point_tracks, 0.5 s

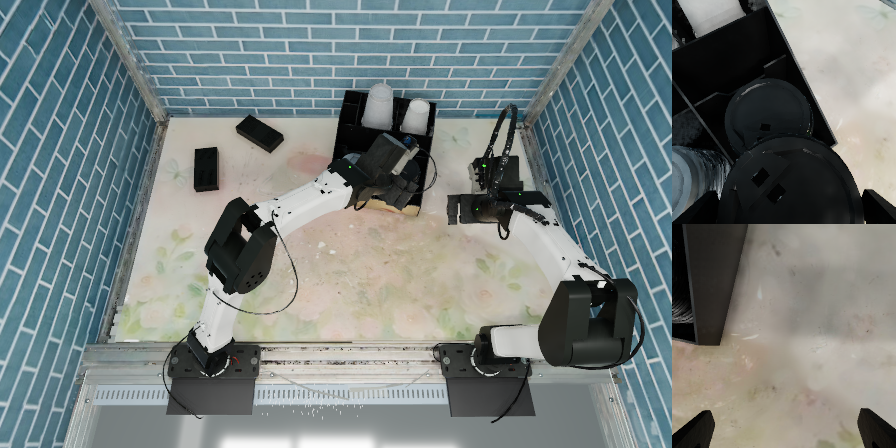R 322 -35 946, -4 -2 100, 100 -4 4, 94. L 141 -104 938, 46 -11 88, 73 60 -31, 91. Camera 936, 1 -47 -88
0: (490.1, 208.2, 0.826)
1: (445.5, 210.2, 0.943)
2: (491.7, 208.6, 0.948)
10: (375.9, 181.4, 0.833)
11: (412.7, 194.2, 0.921)
12: (376.9, 168.0, 0.956)

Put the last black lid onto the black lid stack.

0: (490.1, 208.3, 0.826)
1: (445.5, 210.2, 0.944)
2: (491.8, 208.6, 0.948)
10: (375.0, 176.6, 0.833)
11: (410.6, 189.1, 0.924)
12: (375.1, 164.5, 0.956)
